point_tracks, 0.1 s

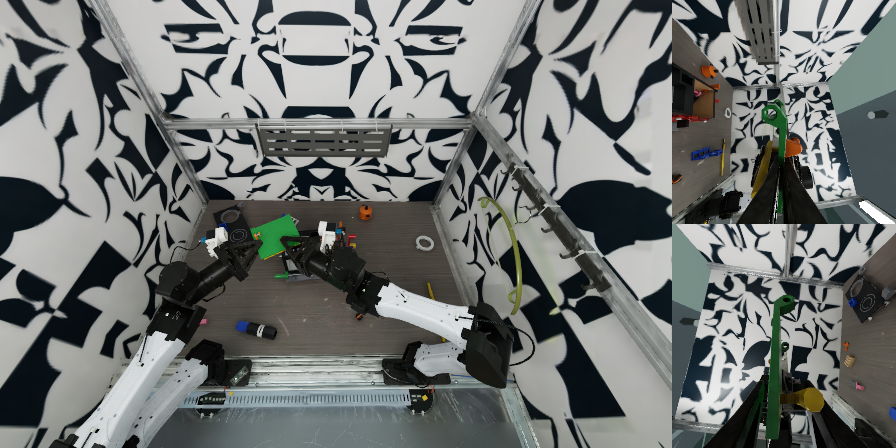R -128 53 644, -84 -45 29, 2 52 85, 41. L -201 54 636, 75 -57 34, 0 -52 -86, 6. Camera 891, 1 -63 -77
0: (325.0, 267.2, 0.609)
1: (284.4, 238.8, 0.618)
2: (288.9, 249.4, 0.670)
10: (215.3, 275.0, 0.595)
11: (256.4, 242.7, 0.625)
12: (259.1, 247.2, 0.647)

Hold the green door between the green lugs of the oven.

0: (325.0, 267.3, 0.609)
1: (284.4, 238.8, 0.618)
2: (288.9, 249.4, 0.670)
10: (214.7, 274.7, 0.592)
11: (256.2, 242.7, 0.624)
12: (258.4, 246.1, 0.641)
